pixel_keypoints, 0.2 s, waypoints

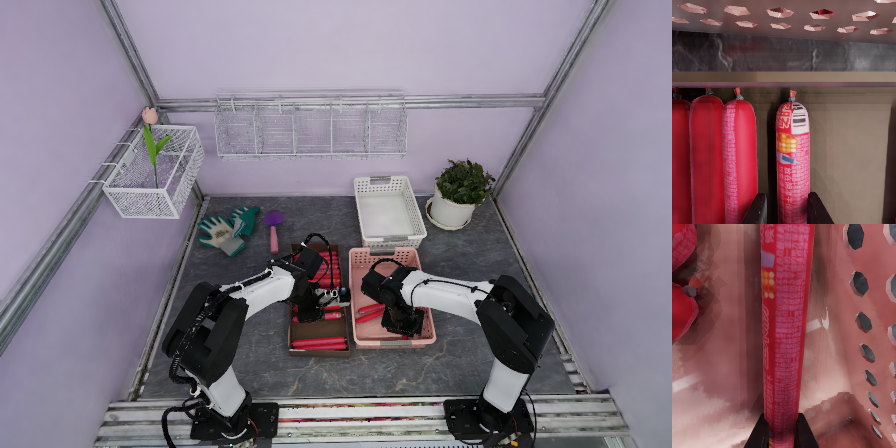R 194 299 858, 25 65 72, 91 9 -40, 16. L -43 257 887, 34 59 73, 7 76 -64, 25. Camera 870, 0 -64 -77

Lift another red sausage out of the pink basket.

R568626472564653475574657480 L468603484486639487485620481
